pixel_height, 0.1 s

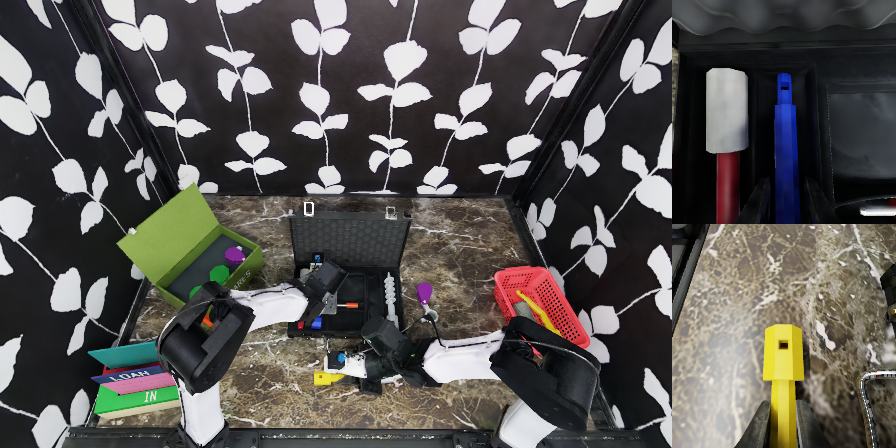R 22 874 261, -71 70 -2, -3 -1 100, 16. L -40 865 462, 2 85 53, 100 0 -4, 25. Camera 893, 1 77 64, 100 -1 0

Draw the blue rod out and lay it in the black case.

R342377020500500500484 L318297028500500500506
